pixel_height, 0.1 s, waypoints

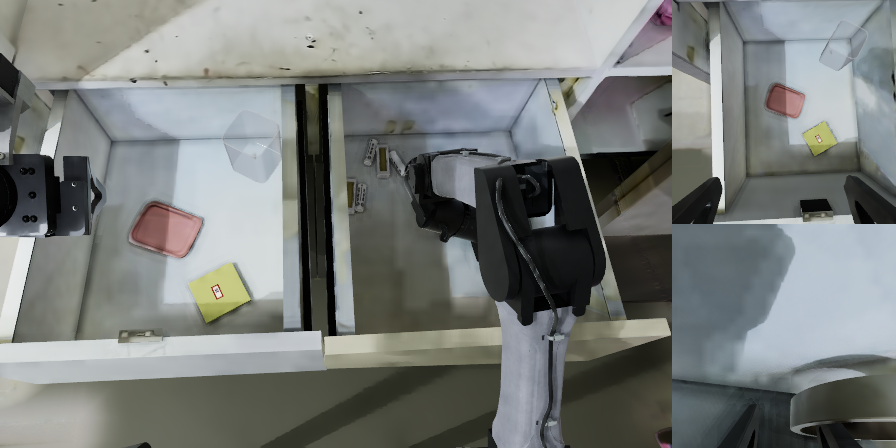R 321 707 303, 91 41 -5, 6 -26 -96, 42. L -275 416 219, 1 88 47, 100 -2 1, 92. Camera 728, 2 91 42, 100 -2 0

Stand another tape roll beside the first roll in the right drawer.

R522236027498499501501 L049196312
